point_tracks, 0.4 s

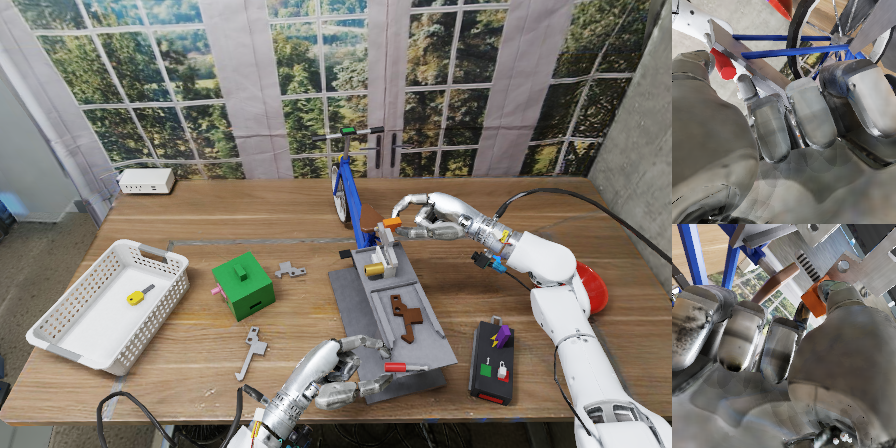R 120 2 825, -94 34 8, 21 74 -63, 12, tips -33 -155 235, -33 -176 236, -11 -149 138, 9 -149 135, 27 -154 126. L 84 234 690, 98 11 14, -2 -72 70, 26, tips -52 150 232, -52 184 232, -27 152 133, -6 155 129, 17 164 122. Camera 850, 0 -70 -71
0: (455.6, 204.1, 0.816)
1: (394.4, 218.8, 0.836)
2: (399.4, 231.1, 0.815)
3: (-0.033, -0.155, 0.235)
4: (-0.033, -0.176, 0.236)
5: (-0.011, -0.149, 0.138)
6: (0.009, -0.149, 0.135)
7: (0.027, -0.154, 0.126)
10: (314.6, 361.7, 0.674)
11: (385.6, 353.5, 0.706)
12: (388.5, 379.9, 0.675)
13: (-0.052, 0.150, 0.232)
14: (-0.052, 0.184, 0.232)
15: (-0.027, 0.152, 0.133)
16: (-0.006, 0.155, 0.129)
17: (0.017, 0.164, 0.122)

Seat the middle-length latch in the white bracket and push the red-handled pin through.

0: (455.6, 204.1, 0.816)
1: (395.3, 221.1, 0.832)
2: (398.4, 228.7, 0.819)
3: (-0.033, -0.154, 0.235)
10: (317.7, 361.6, 0.675)
11: (389.4, 361.0, 0.698)
12: (390.6, 372.6, 0.684)
13: (-0.049, 0.157, 0.229)
14: (-0.049, 0.176, 0.230)
